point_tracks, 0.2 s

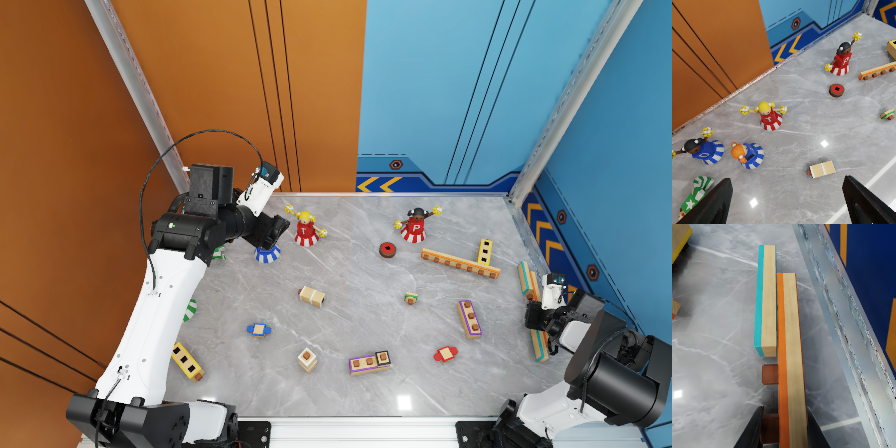R 543 230 937, 16 -7 99, 98 16 -14, 28. L -137 -18 720, 39 -12 91, 81 52 -28, 79. Camera 883, 0 -64 -77
0: (556.3, 324.1, 0.819)
1: (526.1, 306.8, 0.940)
2: (544.6, 310.1, 0.933)
10: (232.4, 221.7, 0.611)
11: (288.9, 227.6, 0.706)
12: (253.3, 203.2, 0.734)

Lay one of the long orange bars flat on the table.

0: (559.5, 320.4, 0.798)
1: (532.3, 305.7, 0.918)
2: (540.2, 307.2, 0.916)
10: (239.4, 219.3, 0.622)
11: (297.9, 224.4, 0.709)
12: (268.2, 190.7, 0.732)
